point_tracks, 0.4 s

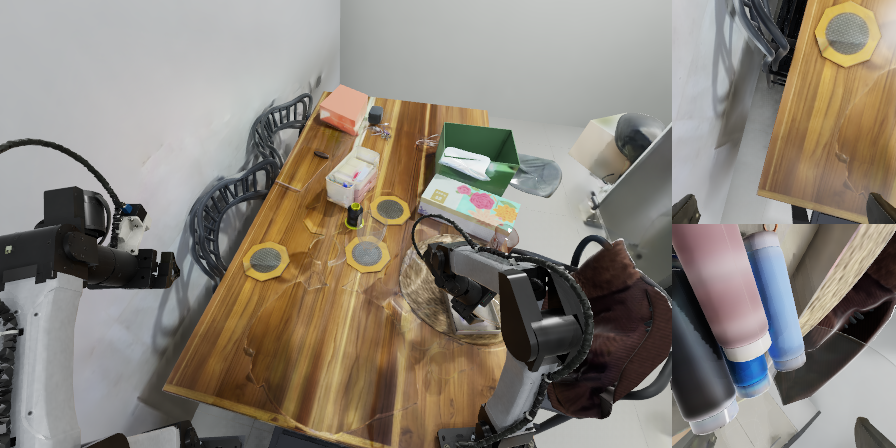R 393 210 804, 76 47 44, 59 -79 -17, 80. L -354 95 604, -1 24 97, 100 -2 2, 93. Camera 825, 0 -64 -76
0: (463.1, 288.6, 0.751)
1: (477.5, 321.0, 0.813)
2: (504.0, 291.9, 0.795)
10: (106.9, 266.4, 0.487)
11: (180.3, 272.8, 0.605)
12: (120.5, 274.3, 0.603)

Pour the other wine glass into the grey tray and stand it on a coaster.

0: (466.3, 287.5, 0.733)
1: (491.8, 318.9, 0.774)
2: (506.0, 299.4, 0.770)
